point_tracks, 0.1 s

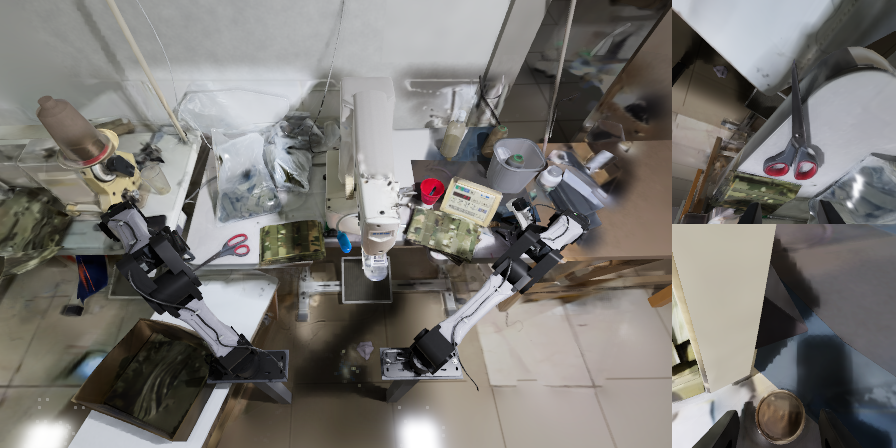R 532 2 1129, -55 -24 80, 76 -55 35, 51. L -427 86 1005, 33 33 88, -57 -68 46, 35. Camera 985, -3 -54 -84
0: (537.6, 234.6, 1.033)
1: (493.5, 230.8, 1.117)
2: (506.7, 218.7, 1.142)
10: (154.8, 242.1, 0.899)
11: (184.3, 247.0, 1.018)
12: (191.4, 260.7, 0.993)

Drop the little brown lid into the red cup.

0: (536.9, 235.1, 1.040)
1: (493.2, 231.5, 1.124)
2: (506.2, 219.4, 1.149)
10: (154.9, 242.1, 0.899)
11: (184.4, 247.0, 1.018)
12: (191.5, 260.8, 0.992)
